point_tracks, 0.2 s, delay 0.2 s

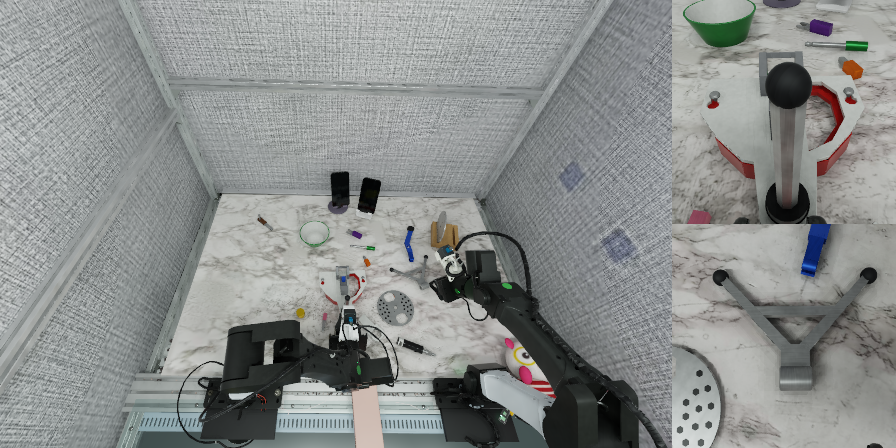R 317 176 844, -23 8 97, 93 -28 25, 52. L 29 273 811, -4 -54 84, 100 1 5, 25. Camera 882, 2 -62 -79
0: (467.5, 287.6, 0.727)
1: (430.2, 285.9, 0.835)
2: (450.0, 278.1, 0.853)
10: (349.0, 356.2, 0.710)
11: (353.5, 317.5, 0.812)
12: (338.0, 317.7, 0.810)

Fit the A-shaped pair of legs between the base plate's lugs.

0: (467.6, 287.7, 0.727)
1: (430.2, 286.0, 0.835)
2: (450.1, 278.1, 0.852)
10: (350.7, 359.5, 0.691)
11: (355.3, 318.2, 0.790)
12: (339.3, 318.6, 0.788)
